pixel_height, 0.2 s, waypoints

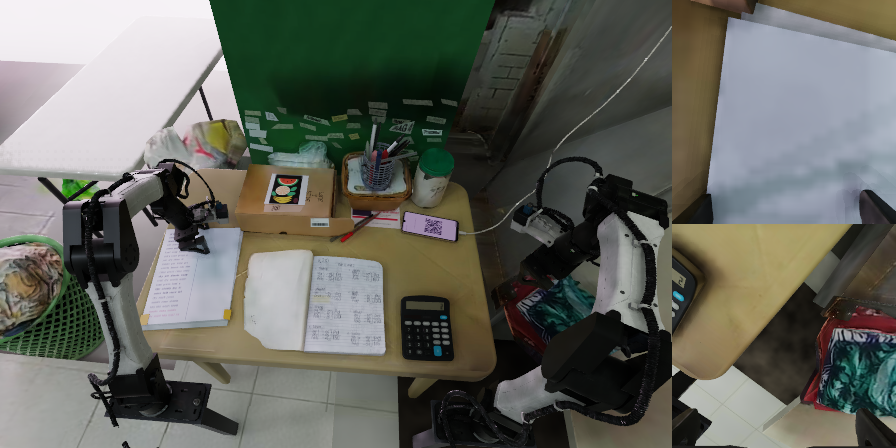R 426 670 348, -11 99 13, 80 1 59, 93. L -361 859 532, 31 95 -2, 22 -9 -97, 81. Camera 877, 1 83 56, 100 -1 0

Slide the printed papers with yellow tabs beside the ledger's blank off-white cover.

R537267206500501499501 L215243013494500495499
